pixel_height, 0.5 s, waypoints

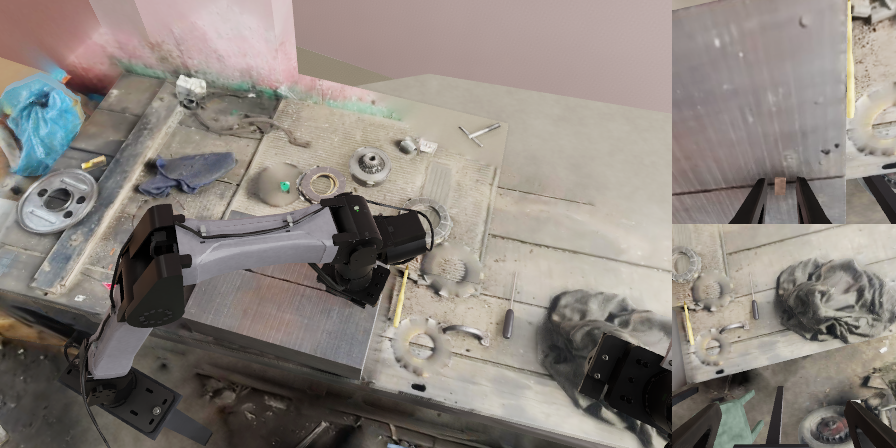R 338 538 126, 21 88 43, 89 2 -46, 92. L 30 753 321, 3 100 7, 90 1 -44, 23. Camera 861, 0 85 52, 100 0 0

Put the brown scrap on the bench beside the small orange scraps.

R637379322 L353294107499500500477
